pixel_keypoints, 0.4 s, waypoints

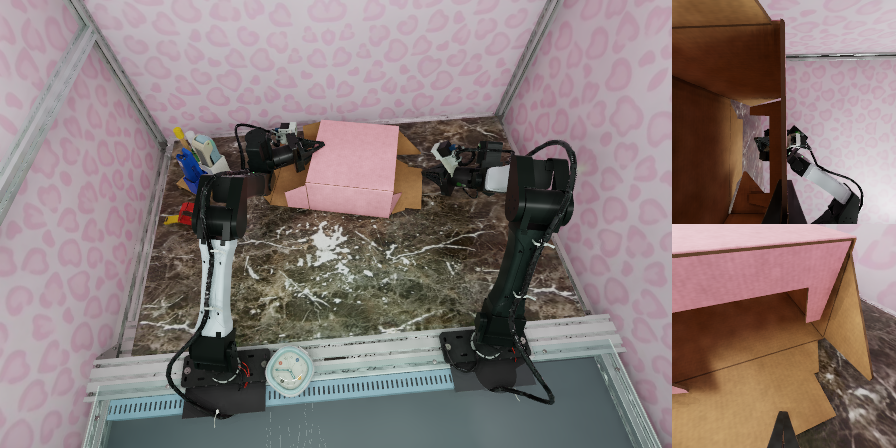R 265 -149 1046, -79 -18 59, 49 -75 44, 0. L -44 -225 1011, 93 -32 16, -3 -52 -85, 2. Camera 869, -3 -52 -85

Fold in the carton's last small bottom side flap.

R630426501589422501591415501 L445407508484388514485392507
